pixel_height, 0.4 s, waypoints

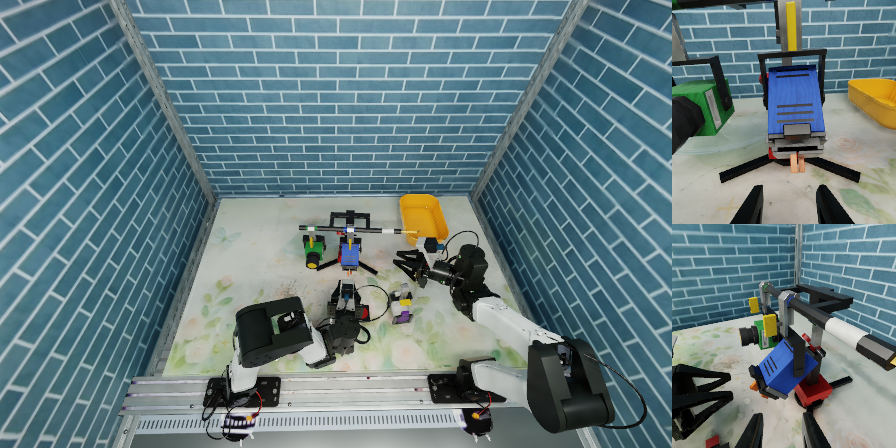R 185 667 423, -90 11 43, 43 0 90, 27. L 38 764 390, 7 5 100, 100 1 -7, 37. Camera 877, 1 77 64, 100 -1 0

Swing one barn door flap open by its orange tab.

R399258211500500500499 L348284125502501493501
